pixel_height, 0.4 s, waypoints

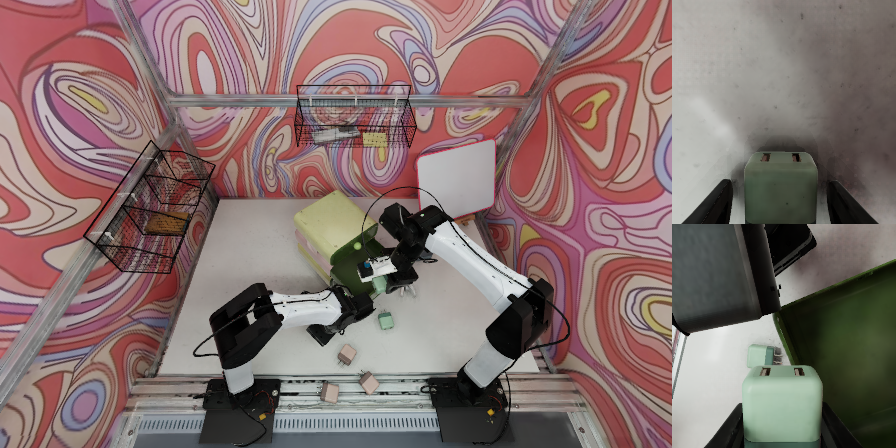R 137 686 363, -29 95 -12, -31 3 95, 41. L -43 862 306, -27 94 23, 66 0 75, 61. Camera 883, 0 77 64, 100 0 0

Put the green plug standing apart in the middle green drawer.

R365268189502487492488 L322326020500500500501
